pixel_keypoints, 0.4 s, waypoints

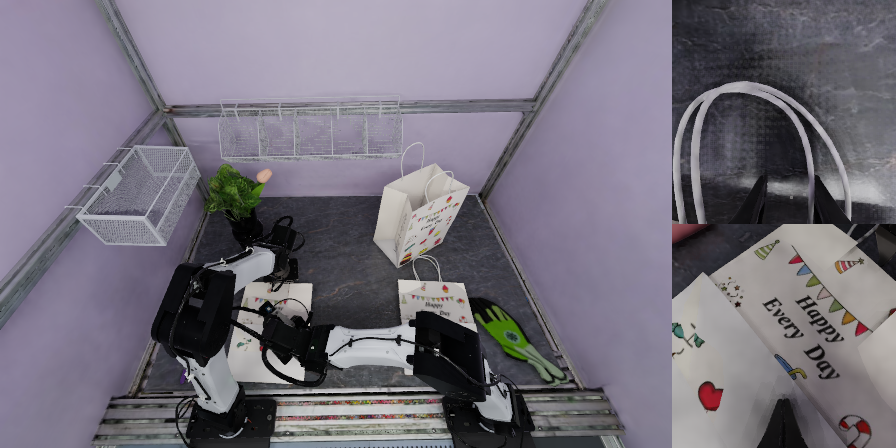R -150 298 733, -48 13 87, 67 -58 46, 0. L -168 168 865, -5 36 93, 99 -8 9, 30. Camera 793, 0 -64 -77

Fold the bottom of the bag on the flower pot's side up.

R463680508444669507450661507 L440551447455564455437567454
